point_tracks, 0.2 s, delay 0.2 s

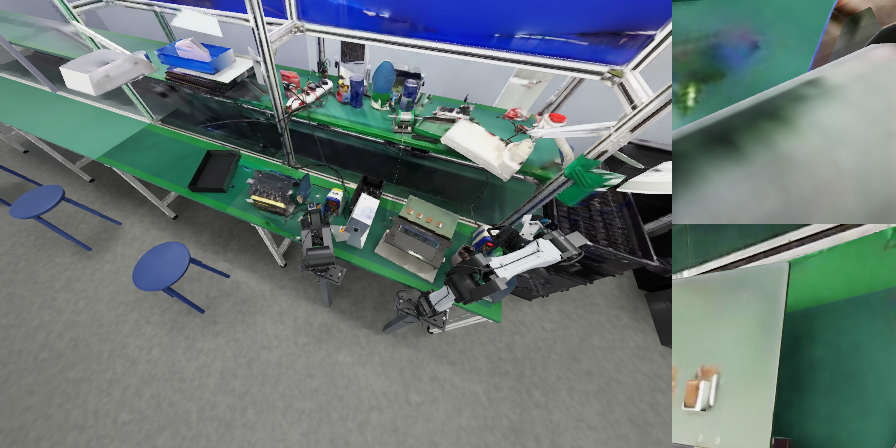R 585 41 774, -6 -30 95, 77 59 23, 60. L -115 -24 1116, -18 -33 93, 97 -20 12, 95. Camera 956, -1 -54 -84
0: (525.3, 248.4, 0.660)
1: (488.8, 228.8, 0.765)
2: (501.9, 241.4, 0.784)
10: (316.6, 227.4, 1.005)
11: (324.9, 217.4, 1.123)
12: (303.6, 221.7, 1.109)

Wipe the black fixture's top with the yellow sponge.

0: (525.3, 248.4, 0.660)
1: (488.7, 228.7, 0.765)
2: (501.9, 241.3, 0.784)
10: (316.4, 226.8, 1.005)
11: (324.7, 216.8, 1.123)
12: (303.4, 221.2, 1.109)
